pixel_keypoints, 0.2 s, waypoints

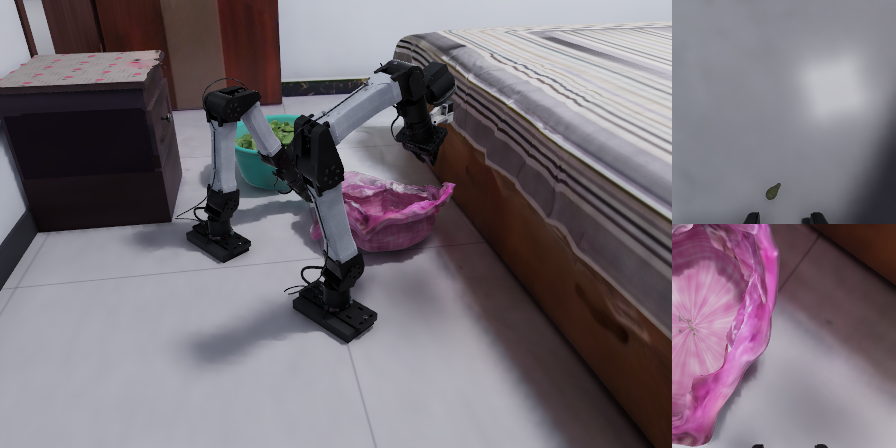R 218 -152 1208, 32 58 75, 73 35 -58, 23. L -57 -80 1700, 55 51 66, 52 42 -75, 24. Camera 797, 0 -87 -50

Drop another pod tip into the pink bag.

R582349500583399502600409498 L464433503488465505482458504
